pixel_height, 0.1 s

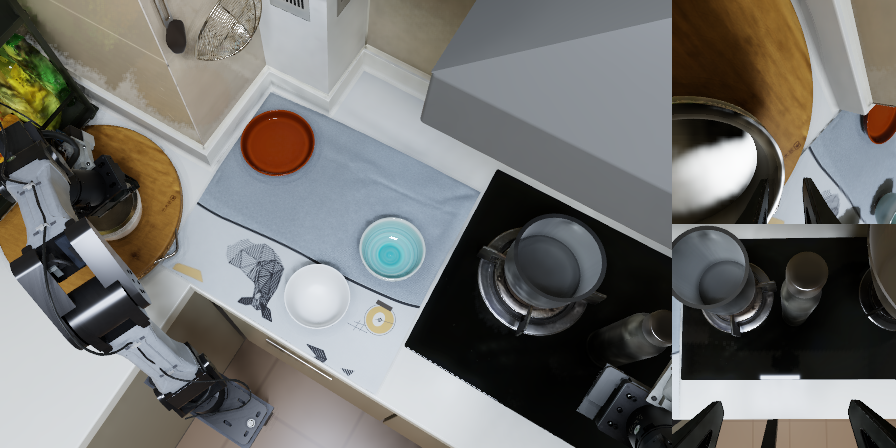R 374 784 52, 25 87 42, 86 0 -52, 92. L -361 962 416, 33 87 37, 79 -47 40, 26. Camera 1055, 0 94 34, 100 0 0

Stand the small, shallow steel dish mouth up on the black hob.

R636399272500500500501 L136198068498500497499
